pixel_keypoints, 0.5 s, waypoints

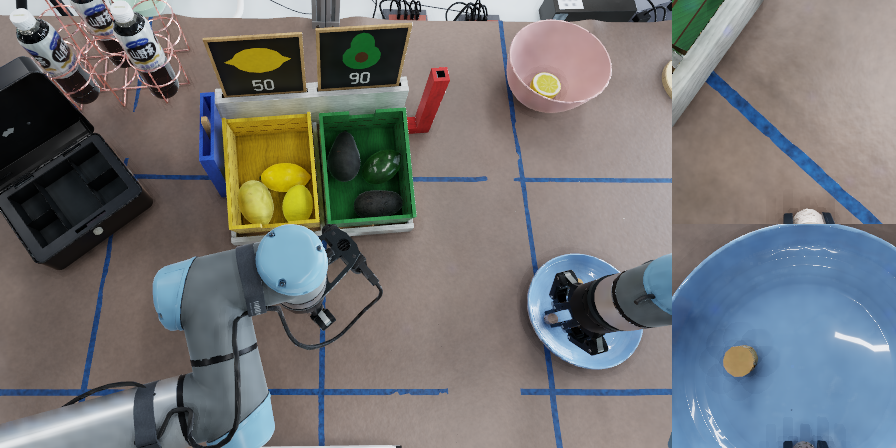R 385 163 754, -2 33 95, 25 92 -31, 20. L -54 137 766, -1 32 95, 66 72 -24, 23. Camera 786, 2 -33 -95

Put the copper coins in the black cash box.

R755605374708615390713634398 L420558422433588439426573431
